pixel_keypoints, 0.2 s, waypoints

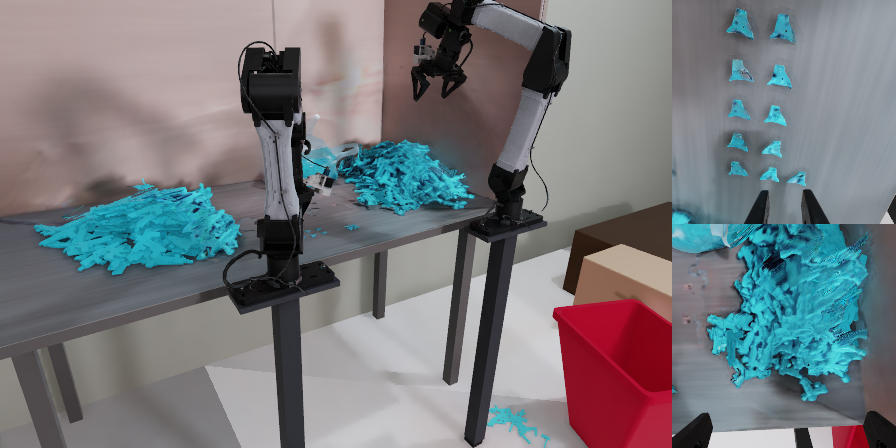R 260 -353 1302, -21 67 71, 88 -19 44, 95. L -103 -7 1136, 1 88 48, 60 38 -71, 21. Camera 505, 0 -92 -40

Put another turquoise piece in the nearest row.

R611248500 L482417537489491530477482534
